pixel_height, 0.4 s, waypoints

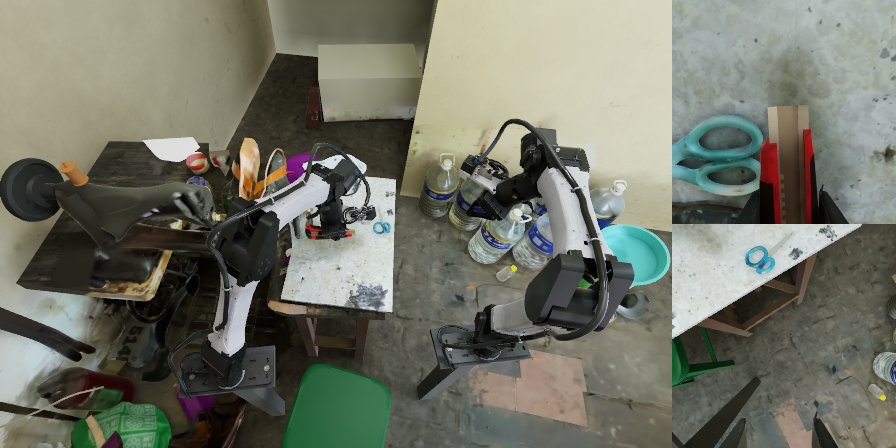R 315 680 502, -39 87 30, 63 2 78, 34. L -23 833 537, 9 99 6, 12 5 -99, 31. Camera 905, -2 83 56, 100 3 0

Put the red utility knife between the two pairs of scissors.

R475208225500500500501 L345222079506435495469
